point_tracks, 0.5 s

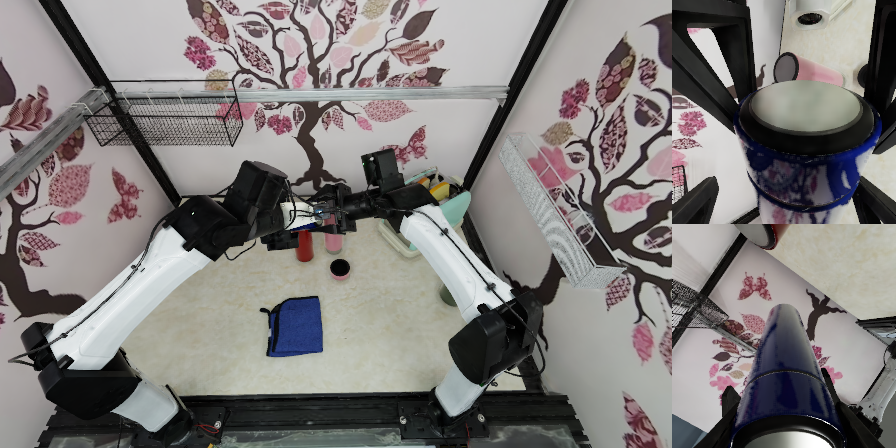R -52 -21 621, -91 16 38, 13 99 -11, 63. L -103 -24 620, 25 -14 96, 13 99 11, 90. Camera 798, 0 -64 -77
0: (363.3, 205.0, 0.575)
1: (310.7, 197.0, 0.625)
2: (315.1, 233.1, 0.616)
10: (263.4, 220.0, 0.505)
11: (293.9, 237.3, 0.625)
12: (286.7, 189.1, 0.614)

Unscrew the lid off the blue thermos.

0: (363.6, 204.0, 0.572)
1: (311.0, 205.0, 0.616)
2: (313.5, 223.4, 0.612)
10: (254.8, 223.6, 0.473)
11: (287.8, 243.7, 0.593)
12: (281.2, 192.3, 0.585)
